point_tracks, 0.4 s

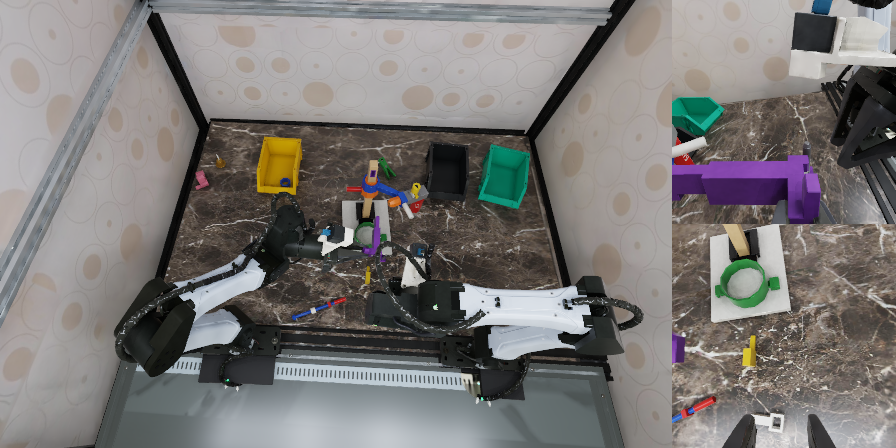R 152 134 834, -2 -21 98, 99 14 5, 30. L 60 62 817, 99 11 9, -7 93 -36, 14. Camera 978, 0 -47 -89
0: (414.6, 305.0, 0.716)
1: (391.7, 281.2, 0.832)
2: (413.0, 284.0, 0.835)
10: (309.7, 245.9, 0.806)
11: (362.6, 258.8, 0.811)
12: (363.3, 244.4, 0.823)

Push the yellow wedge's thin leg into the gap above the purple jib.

0: (391.0, 316.9, 0.759)
1: (374.8, 289.0, 0.874)
2: (395.5, 291.9, 0.875)
10: (309.8, 233.8, 0.815)
11: (363.1, 241.7, 0.814)
12: (363.3, 233.4, 0.822)
